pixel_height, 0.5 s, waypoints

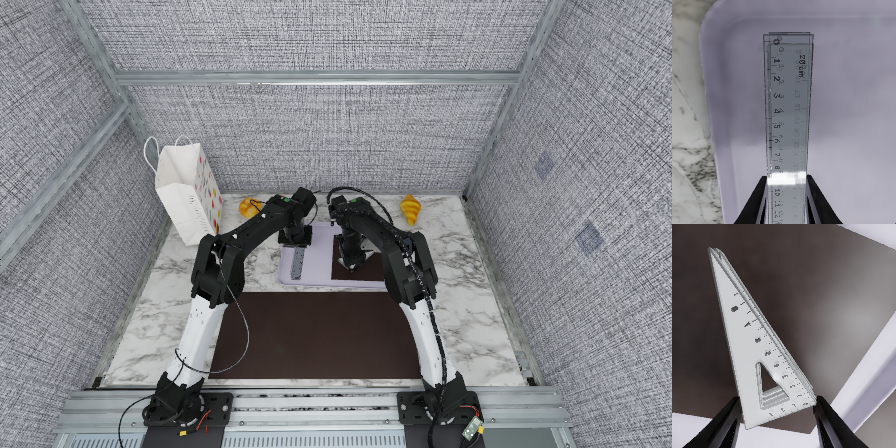R 46 842 536, 0 100 -2, 25 -2 -97, 54. L -126 832 594, 1 97 23, 100 1 -6, 27. Camera 876, 0 77 64, 100 0 0

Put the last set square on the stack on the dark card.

R350260038501500501488 L298245044500500500489
